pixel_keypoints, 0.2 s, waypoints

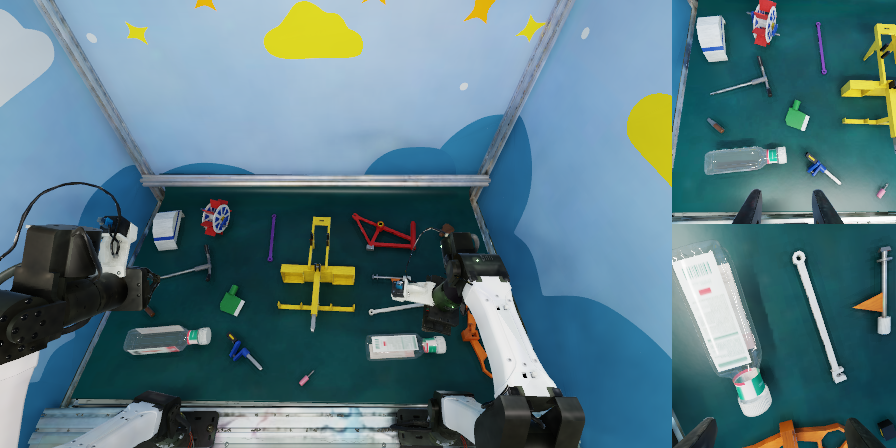R 217 205 763, -16 52 84, 22 -81 54, 78. L -344 101 581, 2 0 100, 100 -2 -2, 31. Camera 871, 0 -63 -78

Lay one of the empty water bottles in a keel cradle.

R611623536589683519583618529 L259604500323583500298584500
